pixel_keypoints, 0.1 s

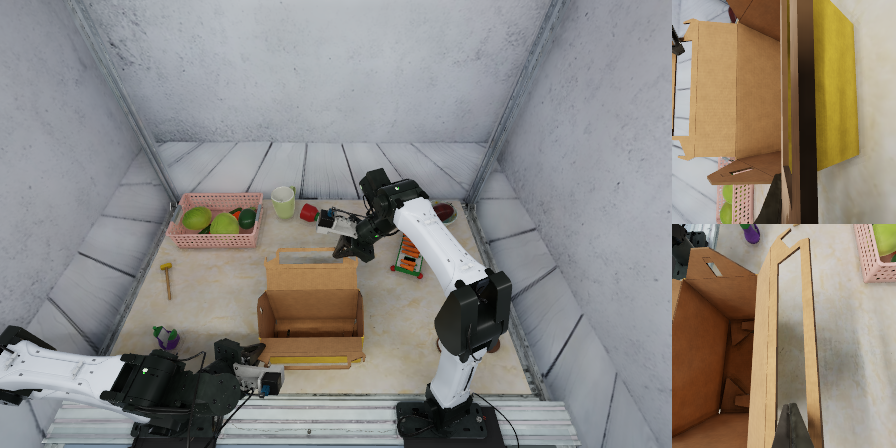R 4 73 761, -66 53 54, 0 -71 70, 0. L -162 265 670, 50 -14 86, 1 99 16, 2. Camera 875, 1 -66 -75

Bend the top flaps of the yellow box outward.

R535500551502540550502531548 L378733500425691499424680501
